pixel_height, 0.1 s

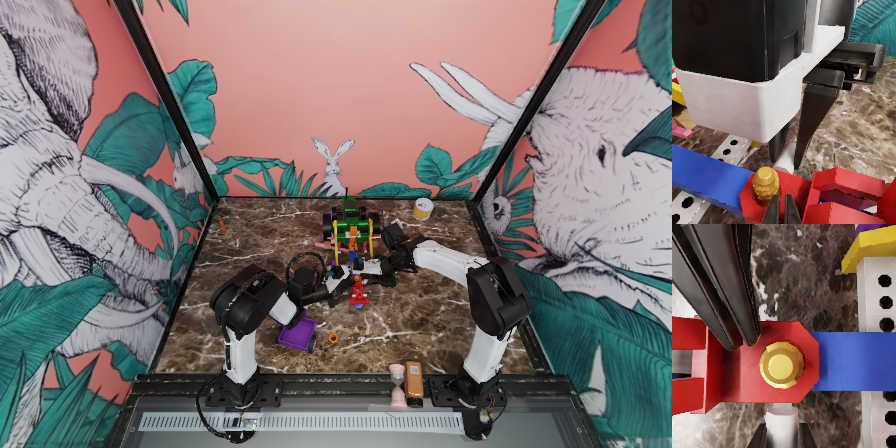R 126 823 430, -50 87 1, -3 -2 100, 16. L 63 800 410, 90 20 38, 38 3 -92, 1. Camera 880, 1 77 63, 100 -2 0

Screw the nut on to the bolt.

R369281057500500503498 L347283087500500500501
